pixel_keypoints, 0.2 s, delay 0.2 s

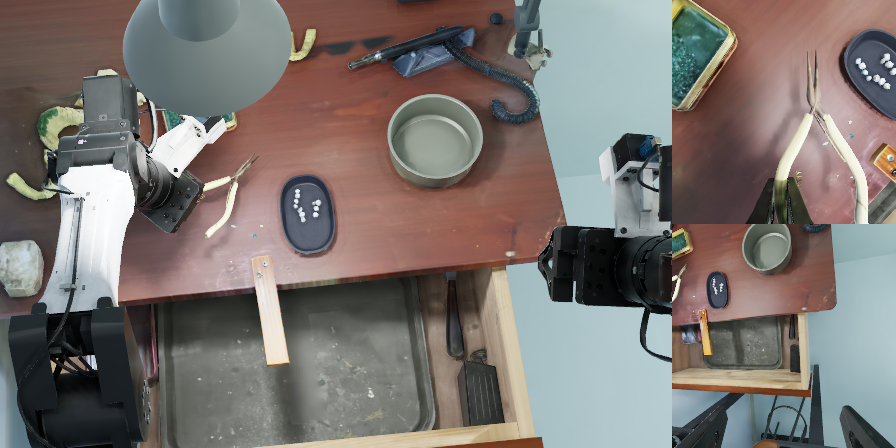R 237 38 898, -24 0 97, 97 6 24, 82. L -181 -36 1161, 29 8 95, 77 57 -29, 10. Camera 1119, 0 -39 -92

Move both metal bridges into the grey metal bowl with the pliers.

R775561537652538516725566531 L318443433363468445348457441
